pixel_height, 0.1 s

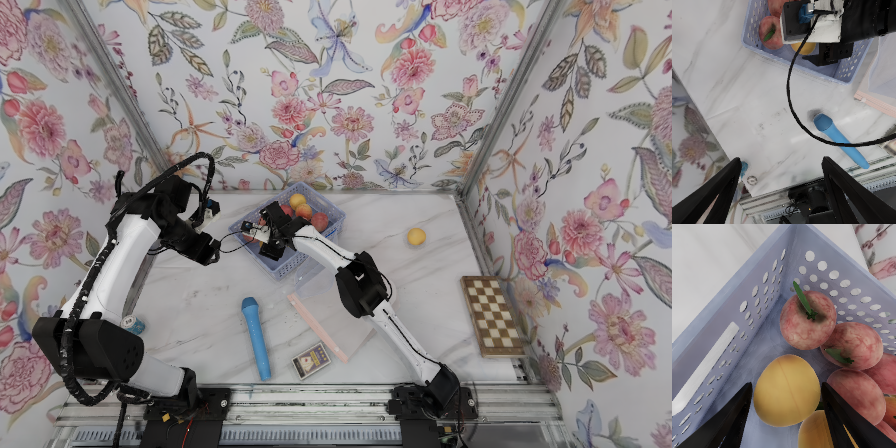R -221 833 603, -48 79 38, 27 -28 92, 71. L -343 651 444, 4 97 25, 91 6 -40, 84. Camera 880, 0 77 64, 100 0 0

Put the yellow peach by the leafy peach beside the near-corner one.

R269244034502502504499 L202252229500500500501
